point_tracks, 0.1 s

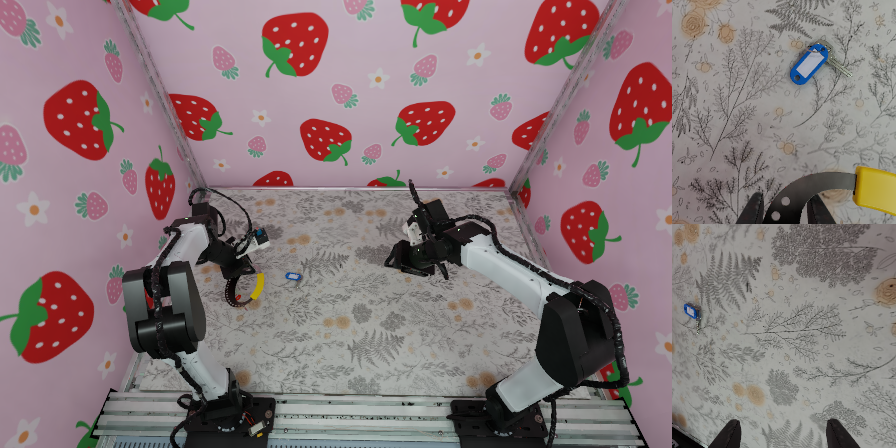R 156 109 859, -46 35 82, 88 30 36, 48. L -238 119 916, 41 40 82, 45 69 -57, 24. Camera 880, -1 -64 -77
0: (427.8, 253.4, 0.761)
1: (385.3, 262.6, 0.847)
2: (406.7, 269.4, 0.871)
10: (219.7, 252.6, 0.817)
11: (252.3, 273.3, 0.903)
12: (247.5, 261.1, 0.928)

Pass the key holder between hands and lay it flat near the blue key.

0: (433.4, 248.1, 0.788)
1: (386.8, 261.5, 0.849)
2: (404.9, 269.9, 0.883)
10: (206.2, 254.8, 0.826)
11: (240.3, 272.1, 0.915)
12: (238.6, 266.6, 0.927)
